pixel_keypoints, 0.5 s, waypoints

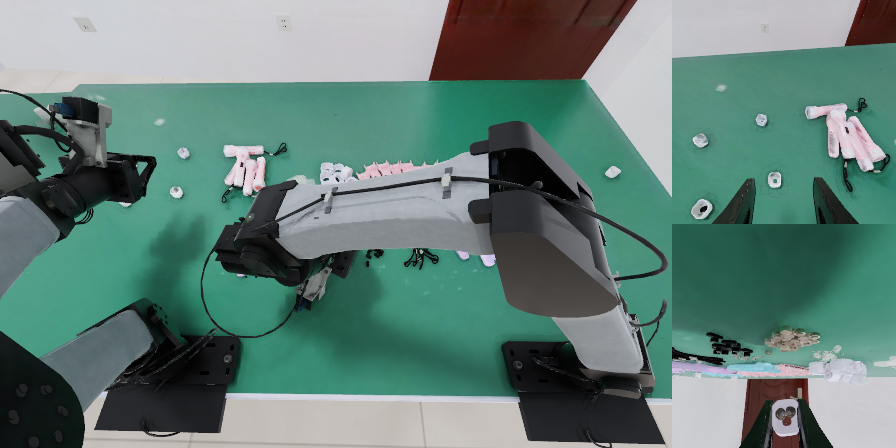R 13 22 536, 37 -13 92, -87 -40 29, 19. L -340 -108 519, 14 -51 85, 99 11 -9, 43. Camera 522, -2 -53 -85

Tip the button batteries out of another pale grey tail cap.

R480550492518513485501503480 L245450500322409499287405500
